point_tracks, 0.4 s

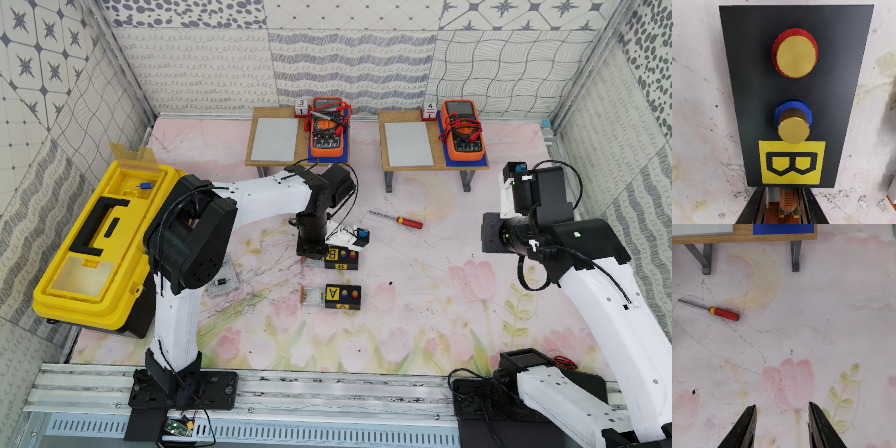R 294 11 755, 3 -6 100, 100 1 -3, 36. L -45 62 942, 2 52 86, -6 86 -51, 23. Camera 863, -2 -53 -85
0: (525.0, 235.7, 0.635)
1: (481.8, 229.7, 0.756)
2: (512.8, 230.1, 0.754)
10: (312.9, 224.3, 0.839)
11: (315.5, 260.0, 0.931)
12: (317.1, 243.2, 0.953)

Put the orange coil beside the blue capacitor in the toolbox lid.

0: (525.1, 235.6, 0.635)
1: (481.8, 229.6, 0.756)
2: (512.9, 230.0, 0.754)
10: (311.1, 226.3, 0.841)
11: (313.2, 262.7, 0.932)
12: (314.8, 245.3, 0.955)
